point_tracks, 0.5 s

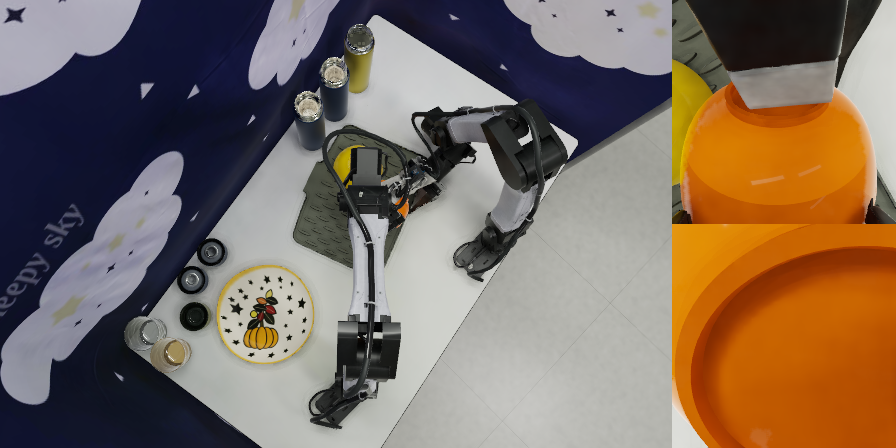R 158 -54 1185, -64 67 37, -65 -73 20, 53. L 94 -41 1085, 25 -2 97, 58 80 -14, 78. Camera 1180, 0 -16 -99
0: (440.1, 164.5, 1.141)
1: (414.0, 212.4, 1.178)
2: (393.0, 190.0, 1.193)
10: (369.3, 203.8, 0.969)
11: (393.5, 223.4, 1.078)
12: (366.6, 186.9, 1.092)

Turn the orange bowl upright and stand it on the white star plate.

0: (437.7, 158.6, 1.143)
1: (410.2, 205.9, 1.180)
2: (389.2, 182.5, 1.190)
10: (376.3, 196.8, 0.984)
11: (401.4, 215.8, 1.090)
12: (376.3, 181.0, 1.105)
